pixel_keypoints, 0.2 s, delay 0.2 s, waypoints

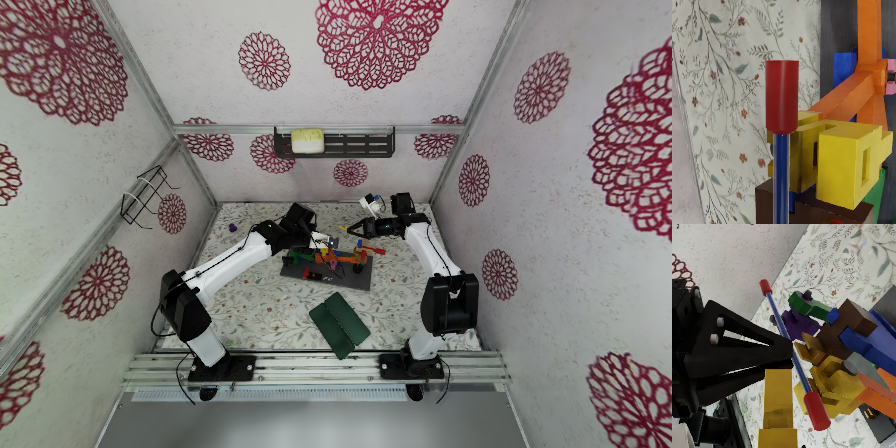R 52 22 778, -93 11 34, 35 9 93, 14. L -70 54 820, 36 9 93, -16 99 -4, 5. Camera 887, 0 -64 -77

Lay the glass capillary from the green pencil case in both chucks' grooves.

R551504500515509508516510492 L463522504480527503481522503
